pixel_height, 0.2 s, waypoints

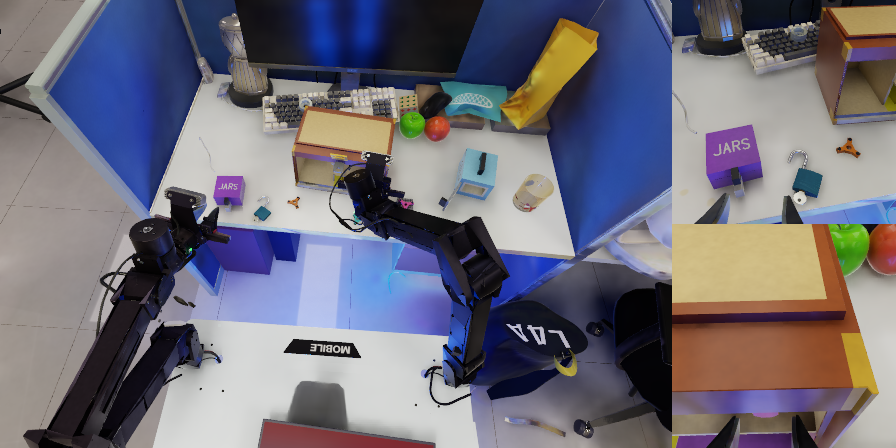R 115 798 584, 16 46 87, 98 2 -19, 23. L -271 708 423, 25 34 91, 96 -1 -27, 28. Camera 908, 2 88 48, 100 -2 0

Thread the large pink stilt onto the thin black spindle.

R376184123490520513501 L209209200500500500501
